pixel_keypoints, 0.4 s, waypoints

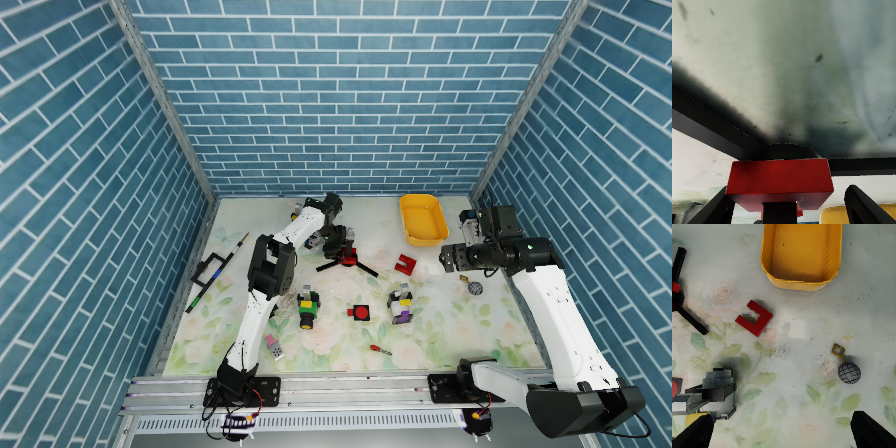R 332 89 743, -7 15 99, 99 -9 8, 92. L 23 99 1003, 40 60 70, 10 -78 61, 74. Camera 877, 1 -64 -77

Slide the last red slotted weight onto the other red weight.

R649547500602552500641546500 L489502470503516477501552466
